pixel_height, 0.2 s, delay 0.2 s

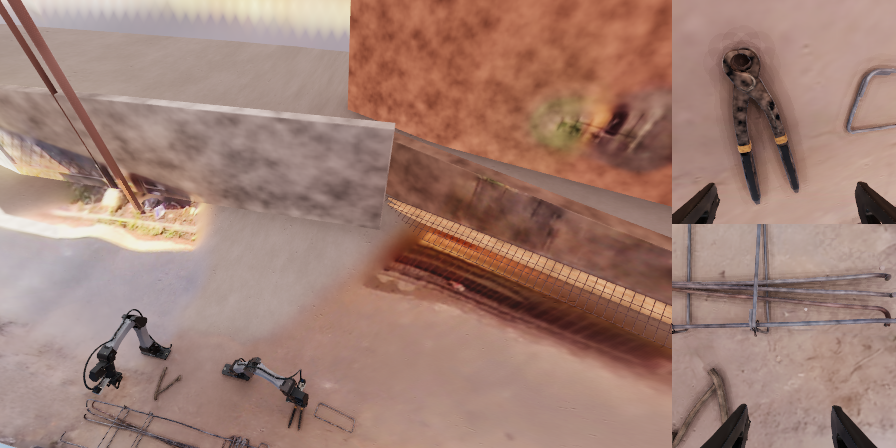R -1345 2064 662, -9 92 -39, -98 0 22, 55. L -226 2196 606, 20 98 -5, 92 -20 -32, 92. Camera 2292, 0 71 70, 100 0 0

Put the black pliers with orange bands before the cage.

R113386228 L297404082502502511501
